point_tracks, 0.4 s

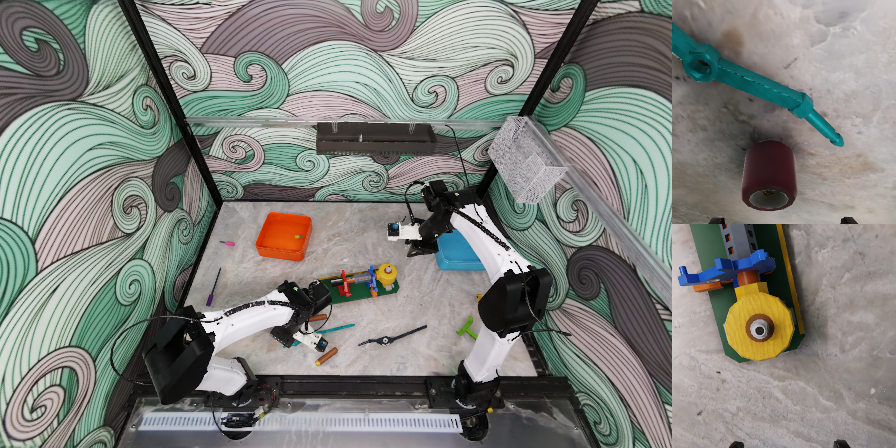R 226 75 842, -33 53 78, 3 -83 56, 42. L -145 316 814, -26 53 81, -46 67 -58, 53. Camera 887, 1 -65 -76
0: (433.2, 228.3, 0.748)
1: (410.8, 257.3, 0.825)
2: (408.2, 239.7, 0.860)
10: (292.3, 320.7, 0.717)
11: (279.9, 341.8, 0.793)
12: (293.8, 319.6, 0.836)

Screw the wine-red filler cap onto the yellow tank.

0: (433.2, 228.3, 0.748)
1: (410.7, 257.3, 0.825)
2: (408.2, 239.7, 0.859)
10: (291.6, 322.1, 0.744)
11: (280.0, 342.1, 0.821)
12: (293.5, 320.6, 0.863)
